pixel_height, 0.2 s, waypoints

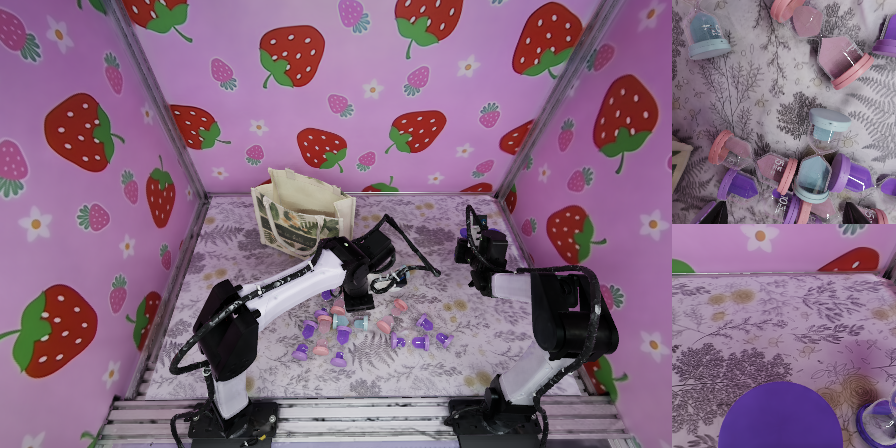R 399 779 577, 7 46 88, 100 -3 -6, 35. L 60 733 369, 16 97 18, 11 16 -98, 61. Camera 880, 0 77 64, 100 0 0

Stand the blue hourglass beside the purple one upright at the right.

R468229132534501500465 L359307123484515523501
